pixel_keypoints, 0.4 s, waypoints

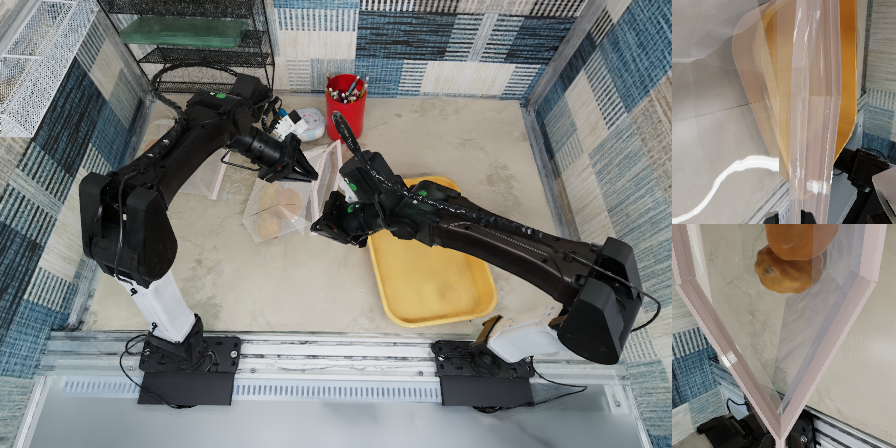R -34 7 713, -70 18 70, 68 48 56, 7. L -53 -98 755, 76 38 53, 63 -24 -73, 8. Camera 832, 2 -46 -89

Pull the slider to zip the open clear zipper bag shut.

R525490489476505493483512488 L429390509482430511476435504
